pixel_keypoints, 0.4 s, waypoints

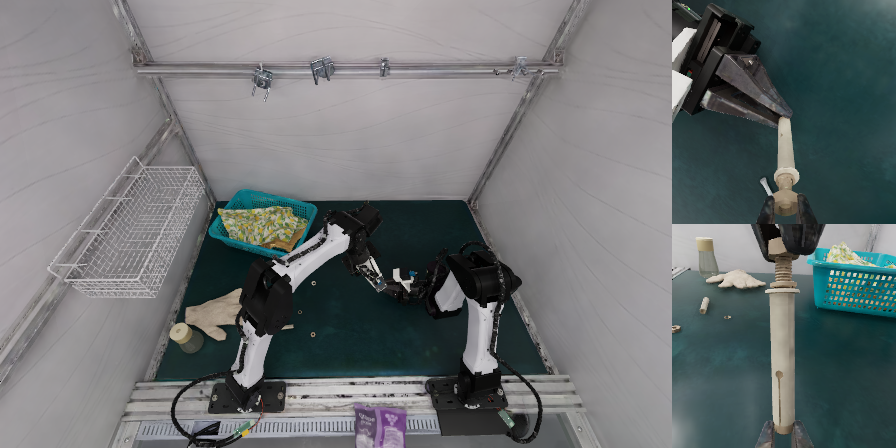R 145 205 908, -99 -5 16, 13 -79 59, 10. L 99 144 838, 35 59 73, -83 55 -5, 12. Camera 882, 1 -65 -76

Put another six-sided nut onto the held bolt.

R580596500543596504543588497 L521540503526574505538566499
